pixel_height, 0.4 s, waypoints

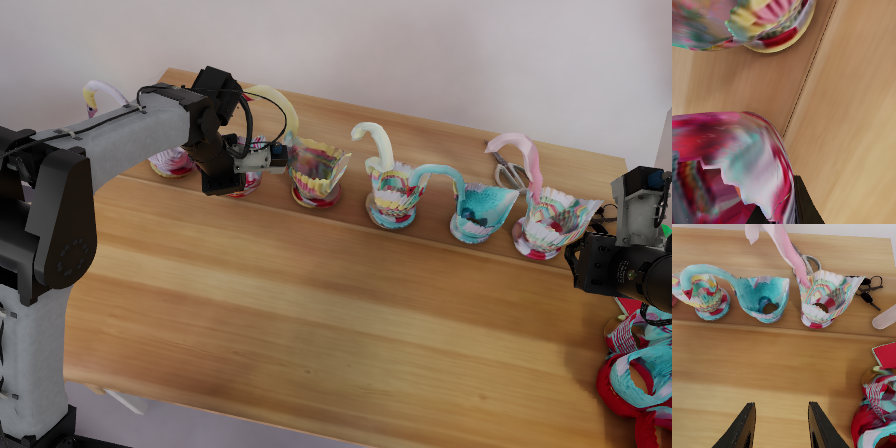R 377 454 287, 7 75 66, 100 0 -10, 39. L -119 636 516, 23 94 26, 17 22 -96, 13. Camera 715, 8 82 57, 99 -10 0

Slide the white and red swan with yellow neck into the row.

R587255261500500500501 L241176074500513500499
